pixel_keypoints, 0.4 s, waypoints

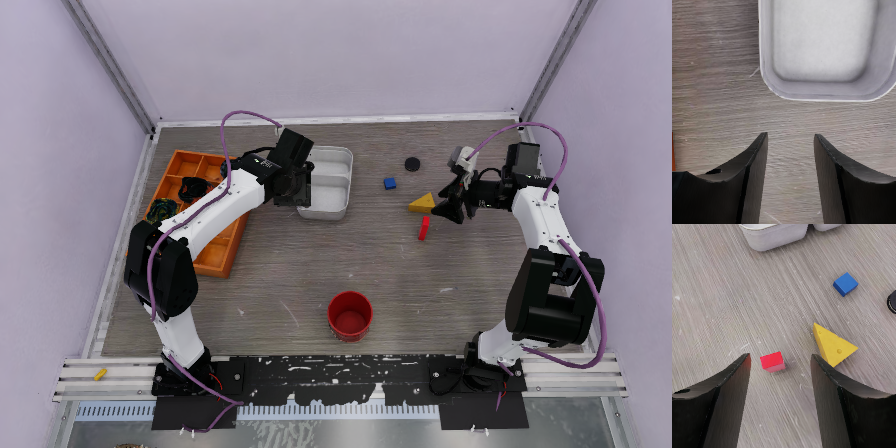R 236 -52 925, -80 -11 59, 44 -78 45, 47. L -93 -58 976, 11 -5 99, 99 1 -11, 36. Camera 952, -4 -49 -87

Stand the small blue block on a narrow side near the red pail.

R646459474586460486604426486 L444431551471432541447432545
